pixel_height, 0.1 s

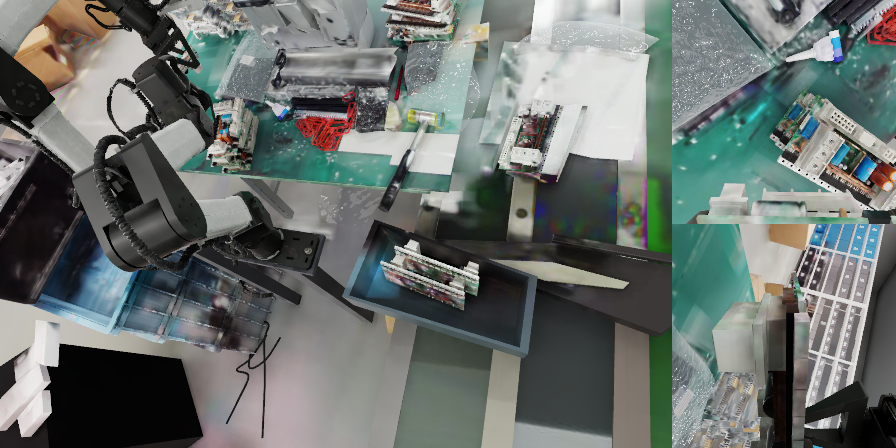R -513 479 589, -54 25 80, -32 -95 8, 7. L -484 475 652, 29 95 -8, 54 -23 -81, 77. Camera 668, -29 87 41, 95 32 0

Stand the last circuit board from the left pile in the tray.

R175084188500502500493 L189056193500500500458
